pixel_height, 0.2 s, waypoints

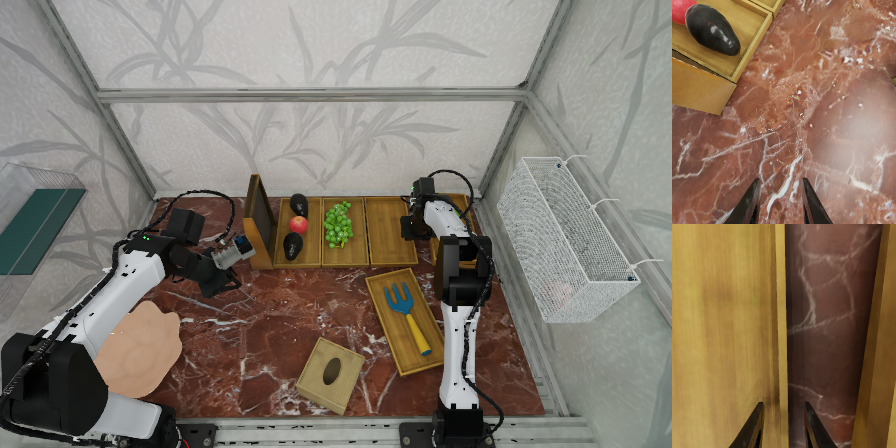R 239 864 675, -1 94 34, 100 1 0, 29. L -243 724 431, 43 86 25, 51 0 -86, 29. Camera 886, 0 77 64, 100 0 0

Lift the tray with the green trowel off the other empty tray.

R420221081513501499499 L234280162500500500499
